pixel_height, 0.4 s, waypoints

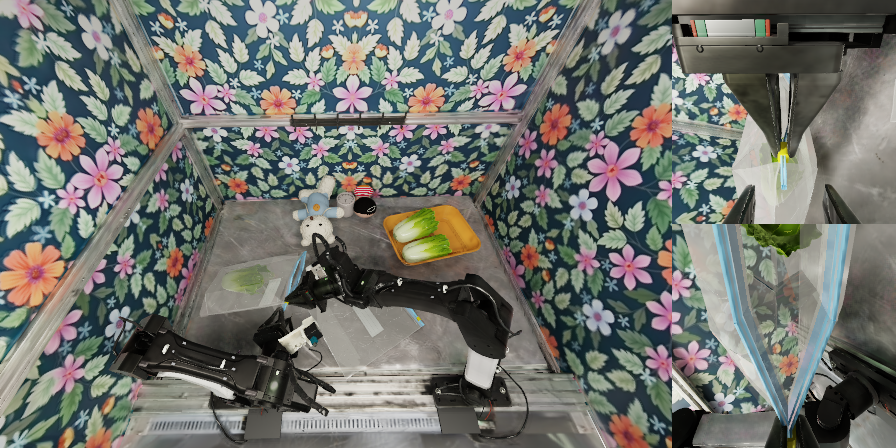R -134 697 314, -90 42 -9, 43 85 -31, 7. L -145 688 262, 3 32 95, 41 86 -30, 41. Camera 890, -1 77 64, 100 1 0

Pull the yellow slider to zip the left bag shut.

R290300195500498501493 L283317202500500500499
